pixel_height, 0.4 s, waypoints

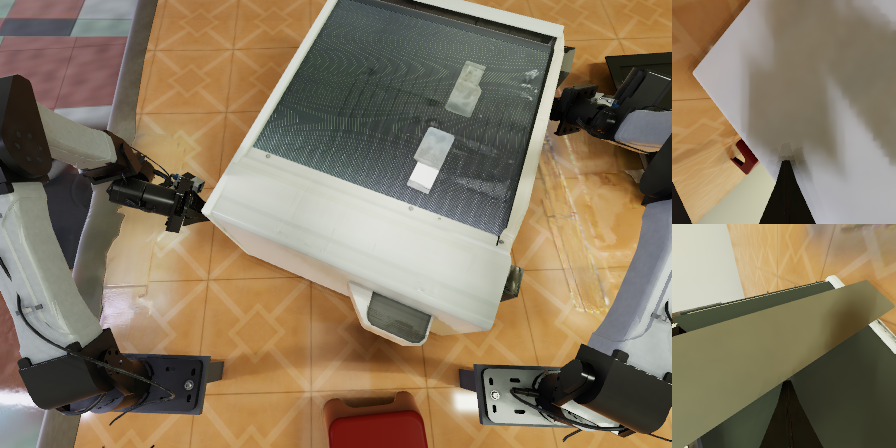R 485 635 552, -34 50 80, 4 86 -51, 0. L -268 661 273, 86 51 -9, 47 -70 53, 0. Camera 887, -1 93 36, 100 1 0

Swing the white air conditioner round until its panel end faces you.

R542095258502499496500 L219215237498497497500
